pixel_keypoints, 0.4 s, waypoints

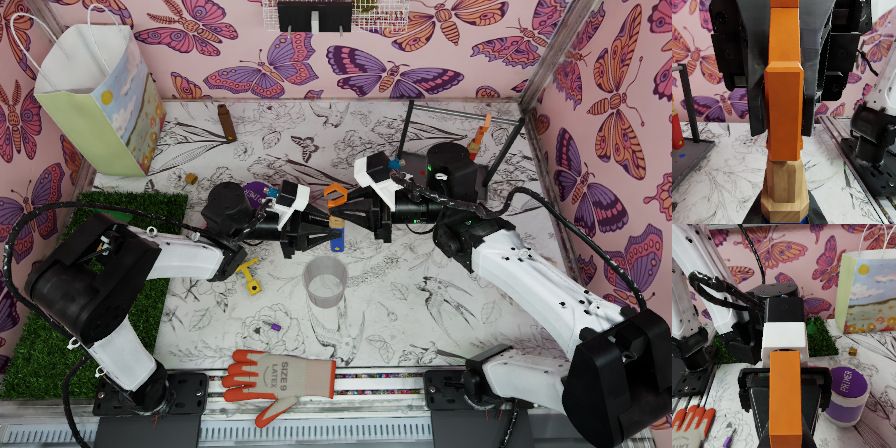R 0 -27 668, -99 1 15, 7 -85 52, 10. L 0 7 723, 100 4 -6, -7 85 -52, 20. Camera 849, 2 -48 -88

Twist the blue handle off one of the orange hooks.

R575473501500486502501467498 L433505502499521505501496502
